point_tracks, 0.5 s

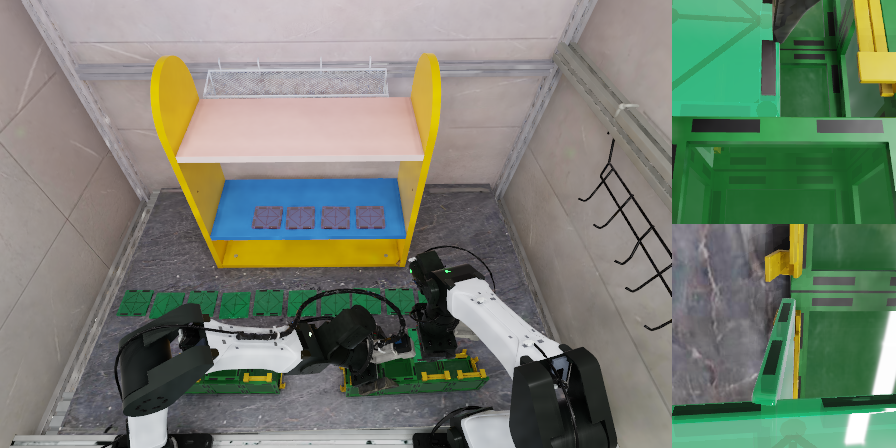R 201 261 818, 1 66 75, 6 75 -66, 70. L 116 302 800, 75 40 53, 5 77 -64, 81. Camera 888, -1 -64 -77
0: (438.6, 317.5, 0.728)
1: (423.4, 323.8, 0.848)
2: (432.3, 363.6, 0.789)
10: (349.1, 353.1, 0.736)
11: (393.4, 389.8, 0.767)
12: (386.8, 342.3, 0.832)

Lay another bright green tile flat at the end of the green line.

0: (438.2, 307.6, 0.732)
1: (424.0, 321.4, 0.845)
2: (432.3, 354.8, 0.789)
10: (349.6, 352.0, 0.735)
11: (393.8, 385.0, 0.771)
12: (387.7, 343.3, 0.827)
